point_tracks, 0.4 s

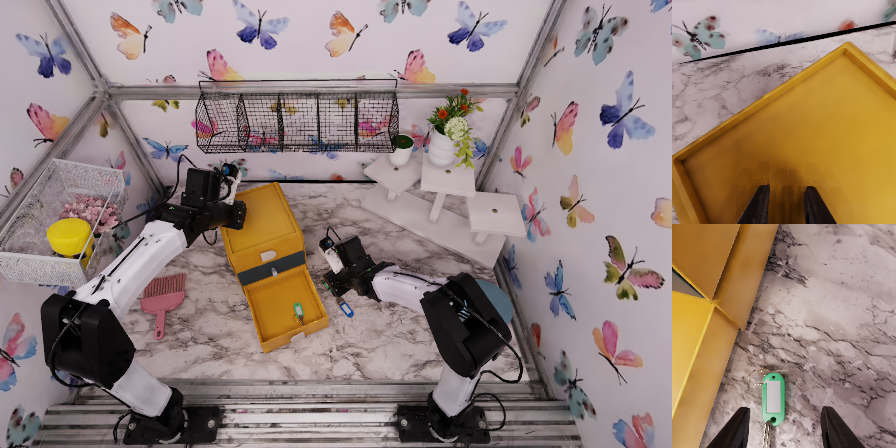R -3 145 941, -38 11 92, 78 -49 38, 45. L -253 -37 867, 17 -13 98, 97 19 -14, 21. Camera 893, 0 -62 -78
0: (353.0, 277.0, 0.831)
1: (325.7, 281.9, 0.929)
2: (343.8, 269.3, 0.954)
10: (214.4, 214.4, 0.750)
11: (246.0, 211.3, 0.864)
12: (231.5, 208.4, 0.870)

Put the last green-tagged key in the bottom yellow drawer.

0: (351.6, 282.9, 0.850)
1: (322.6, 287.5, 0.943)
2: (339.4, 273.7, 0.971)
10: (214.9, 221.5, 0.761)
11: (245.4, 221.8, 0.876)
12: (231.4, 218.9, 0.882)
